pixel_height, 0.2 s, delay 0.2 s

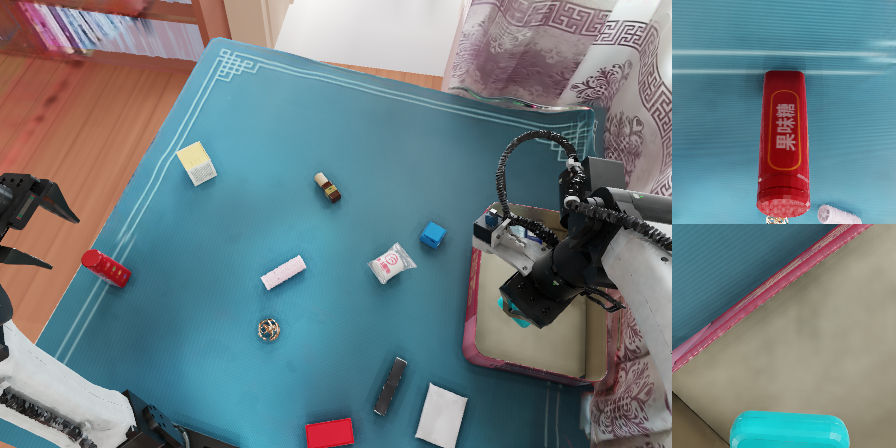R 257 613 166, -8 100 -2, 75 7 66, 41. L -384 567 237, 36 93 -10, 28 -1 96, 67. Camera 699, 0 91 42, 100 0 0

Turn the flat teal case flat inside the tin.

R535308122500539496494 L056240131500500500501
